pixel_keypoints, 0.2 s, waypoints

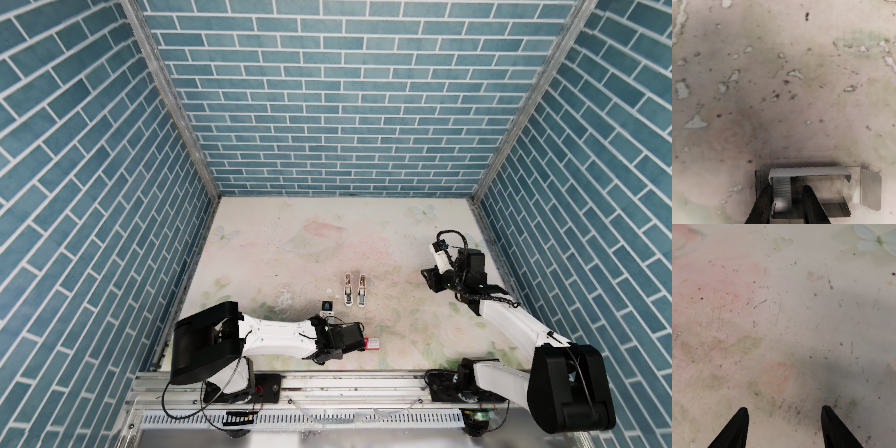R 306 151 897, -27 -10 96, 94 -25 24, 49. L -31 356 826, 0 34 94, 100 6 -2, 22. Camera 884, 1 -63 -77

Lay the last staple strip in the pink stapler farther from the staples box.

R619585500586573501602566499 L488682500499678500482677500
